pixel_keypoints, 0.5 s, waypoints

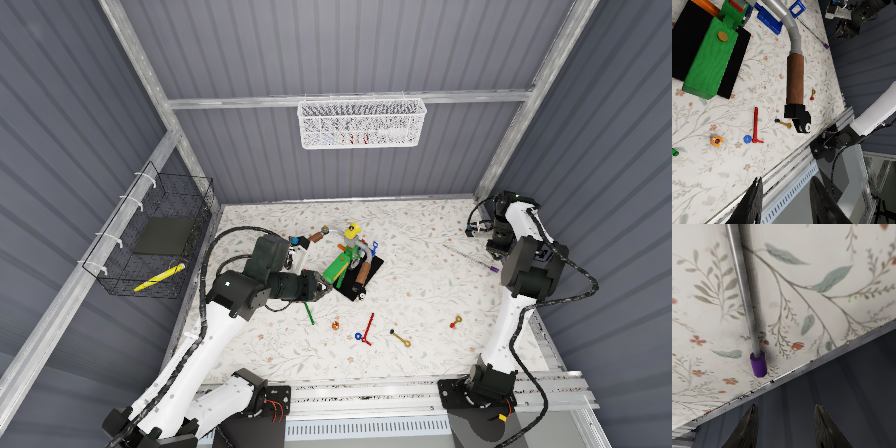R 570 105 980, 28 67 69, 58 -69 43, 39. L -30 155 680, 71 19 68, 71 -19 -68, 34. Camera 898, -1 -64 -77

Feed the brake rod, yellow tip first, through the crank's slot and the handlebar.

R665517500658561494662546494 L447591500496594496479595503
